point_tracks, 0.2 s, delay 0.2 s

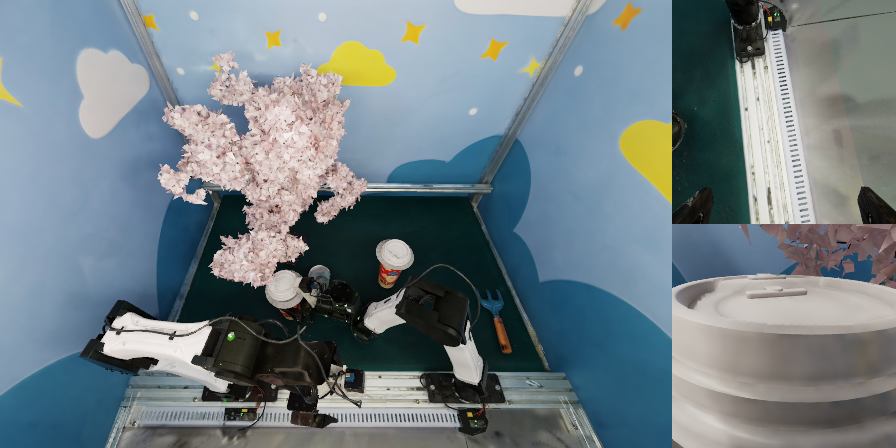R -139 210 807, -95 -18 25, 30 -73 61, 79. L -2 327 541, 59 59 55, -16 76 -63, 91. Camera 888, 1 -64 -77
0: (327.2, 305.7, 0.776)
1: (281.7, 311.1, 0.776)
2: (295.3, 281.0, 0.837)
10: (294.0, 371.9, 0.475)
11: (330.2, 423.5, 0.506)
12: (339.3, 359.4, 0.576)

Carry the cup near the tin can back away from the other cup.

0: (325.3, 306.3, 0.780)
1: (280.0, 310.8, 0.779)
2: (293.5, 281.6, 0.838)
10: (294.0, 371.8, 0.475)
11: (330.2, 423.8, 0.506)
12: (339.3, 359.2, 0.576)
